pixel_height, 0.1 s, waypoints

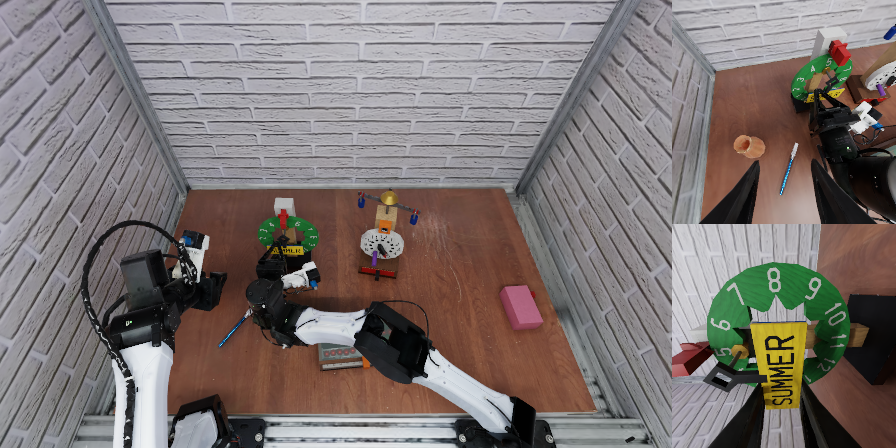R -153 758 509, 3 1 100, 0 100 -1, 33. L -269 657 380, 17 63 76, 98 -1 -21, 52. Camera 896, 0 79 62, 100 0 0

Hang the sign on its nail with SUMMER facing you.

R278248139501501500494 L210275239500499499501
